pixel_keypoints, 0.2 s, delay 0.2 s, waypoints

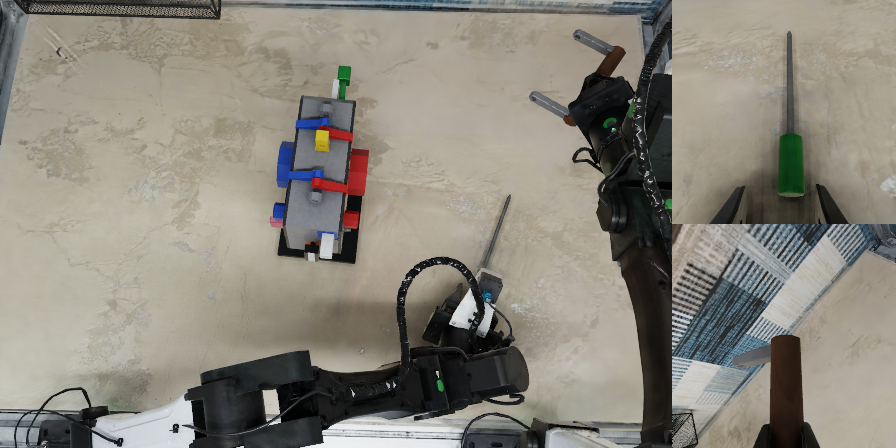R 322 -168 800, 7 -67 74, 63 60 49, 17. L 206 112 992, 31 -60 74, 93 36 -9, 36. Camera 1002, 1 -30 -95

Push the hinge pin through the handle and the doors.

R785381501756289507763306496 L625680510658608509622586510
